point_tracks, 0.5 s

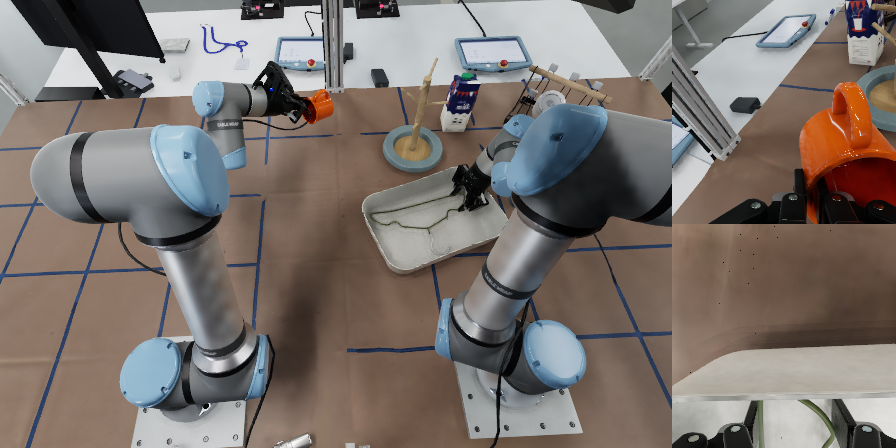R 367 -68 1100, -21 49 84, 29 86 -43, 53. L -87 -341 1022, 62 -23 75, 52 83 -18, 10. Camera 940, -2 -51 -86
0: (479.5, 177.6, 0.998)
1: (452.8, 191.6, 1.115)
2: (463.2, 211.6, 1.084)
10: (272.8, 101.3, 0.932)
11: (307.8, 106.2, 1.019)
12: (302.4, 98.0, 1.024)

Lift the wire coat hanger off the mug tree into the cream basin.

0: (483.4, 168.9, 0.969)
1: (454.7, 182.7, 1.088)
2: (467.2, 206.1, 1.052)
10: (272.9, 101.3, 0.932)
11: (307.0, 104.9, 1.020)
12: (303.3, 99.3, 1.024)
